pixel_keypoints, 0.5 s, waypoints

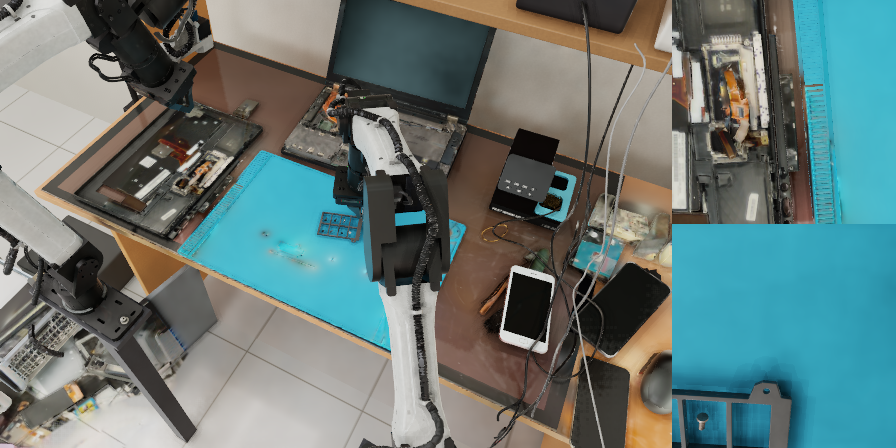R 47 -21 986, -1 58 82, 99 9 -6, 3. L -250 -197 869, 18 33 93, 84 43 -32, 17. Camera 809, 0 -61 -79

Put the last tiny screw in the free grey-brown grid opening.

R520423515513487512522489512 L310253500357328499338313501
